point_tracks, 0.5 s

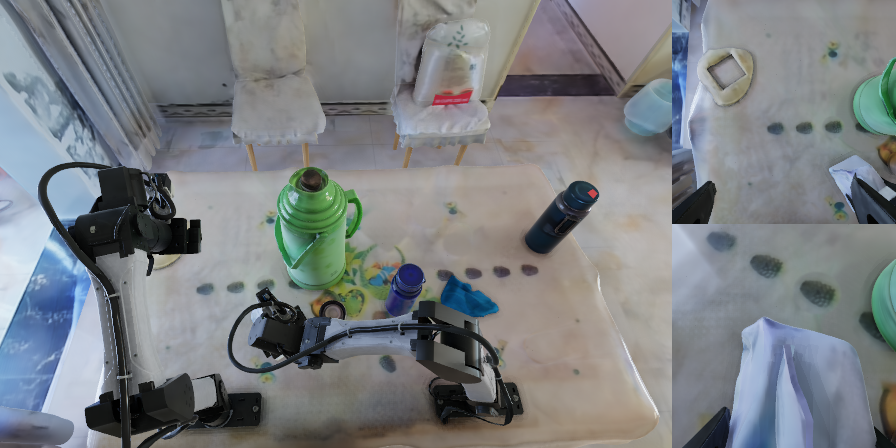R -144 243 910, -41 -2 91, 80 -49 35, 73. L -325 28 757, -5 7 100, 100 -2 5, 92. Camera 970, 1 -55 -84
0: (291.2, 339.5, 0.801)
1: (259.4, 336.2, 0.894)
2: (292.4, 313.6, 0.927)
10: (147.2, 235.8, 0.638)
11: (202.3, 237.4, 0.760)
12: (145.6, 238.8, 0.755)

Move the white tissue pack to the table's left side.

0: (292.6, 342.0, 0.829)
1: (265.5, 334.5, 0.927)
2: (290.6, 317.1, 0.951)
10: (147.1, 235.8, 0.638)
11: (202.3, 237.3, 0.760)
12: (145.5, 238.8, 0.755)
